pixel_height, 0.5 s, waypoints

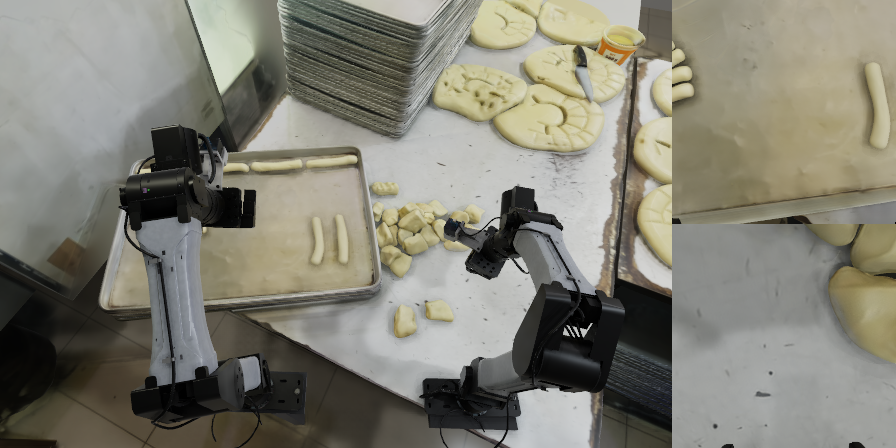R 325 804 382, -10 97 20, 57 -11 82, 52. L -213 576 378, 3 88 48, 100 -1 -3, 95. Camera 894, -1 86 52, 100 1 0

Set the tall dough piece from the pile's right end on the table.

R496224110511494509500 L226211318
